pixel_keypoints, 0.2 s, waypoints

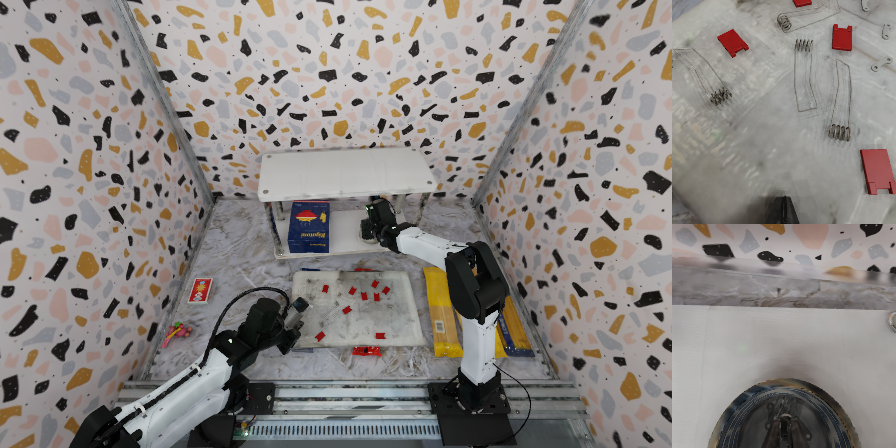R 127 0 983, -8 -16 98, 99 -9 6, 6. L -105 294 808, 54 9 84, 66 57 -48, 0. Camera 864, 1 -65 -76

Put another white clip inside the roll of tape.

R543506497533496497537495497 L434665500466655501462648501
